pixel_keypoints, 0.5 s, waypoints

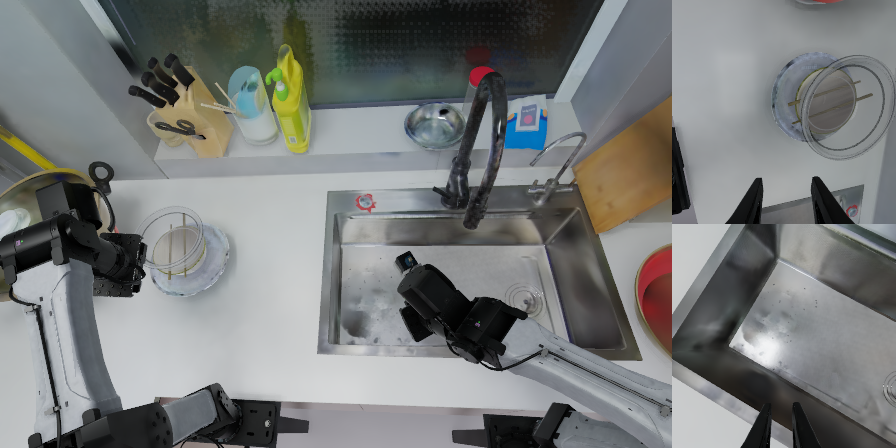R 158 159 742, -15 4 99, 89 -43 15, 17. L -364 88 681, -10 27 96, 4 -96 27, 37. Camera 1068, -10 -49 -87

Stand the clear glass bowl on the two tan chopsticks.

R604638500569626499587611500 L270552501306545502300596500
